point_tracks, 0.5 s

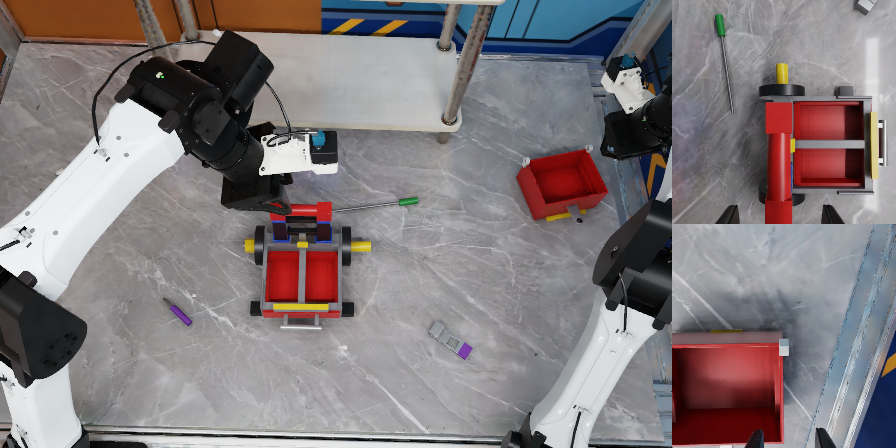R 438 -120 926, -5 19 98, 97 -21 9, 28. L -69 -39 779, 45 39 81, -1 90 -43, 43. Camera 890, 2 -43 -90
0: (659.9, 119.6, 0.808)
1: (600.9, 150.5, 0.924)
2: (629.2, 144.5, 0.928)
10: (230.1, 149.7, 0.682)
11: (282.8, 215.5, 0.765)
12: (285.0, 173.6, 0.792)

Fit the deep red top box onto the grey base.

0: (658.6, 121.8, 0.812)
1: (598.3, 152.7, 0.926)
2: (625.8, 147.0, 0.932)
10: (230.1, 149.8, 0.682)
11: (282.7, 215.9, 0.765)
12: (285.0, 173.4, 0.793)
